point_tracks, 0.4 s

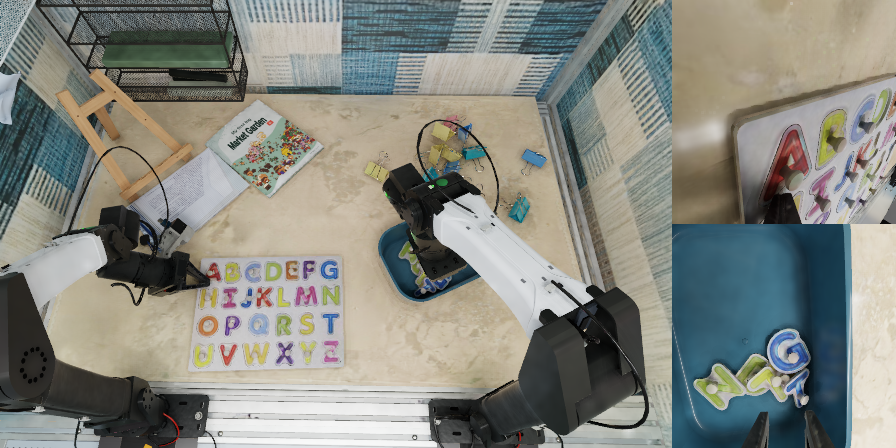R 193 72 723, 31 39 87, 33 81 -48, 20. L -273 119 793, 65 29 70, 76 -31 -58, 0. Camera 791, -1 -40 -92
0: (433.1, 239.6, 0.619)
1: (434.0, 253.4, 0.732)
2: (443.7, 271.7, 0.713)
10: (145.4, 269.7, 0.709)
11: (206.3, 280.5, 0.787)
12: (200.8, 282.6, 0.799)

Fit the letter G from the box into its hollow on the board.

0: (439.4, 241.8, 0.619)
1: (440.7, 256.4, 0.731)
2: (449.0, 274.5, 0.712)
10: (146.1, 272.1, 0.715)
11: (204.4, 284.2, 0.798)
12: (198.5, 286.2, 0.808)
